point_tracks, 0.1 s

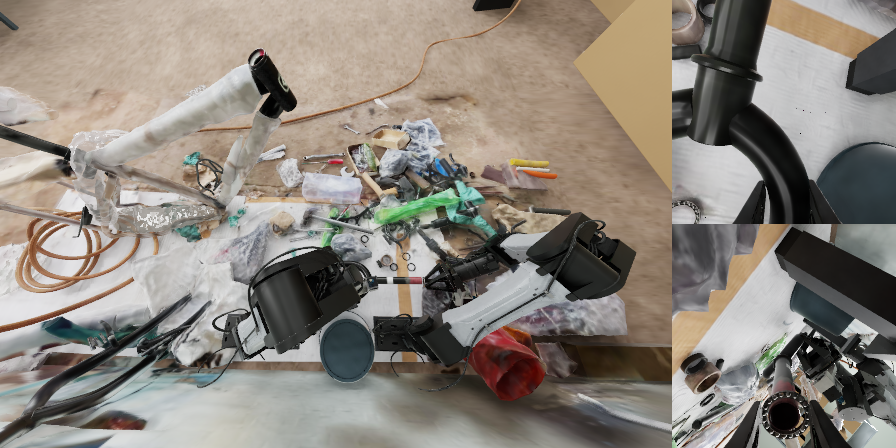R 307 196 632, -82 44 36, -25 29 -92, 35. L 73 253 674, 54 36 76, 20 82 -53, 31. Camera 799, -1 -36 -93
0: (467.0, 270.2, 0.588)
1: (426.7, 278.2, 0.657)
2: (430.0, 287.8, 0.606)
10: (338.8, 292.3, 0.582)
11: (358.4, 302.7, 0.660)
12: (354.7, 288.0, 0.687)

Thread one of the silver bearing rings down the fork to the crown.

0: (465.0, 268.1, 0.587)
1: (425.2, 276.9, 0.655)
2: (428.1, 285.7, 0.608)
10: (338.8, 292.3, 0.582)
11: (357.3, 298.2, 0.668)
12: (355.8, 292.4, 0.679)
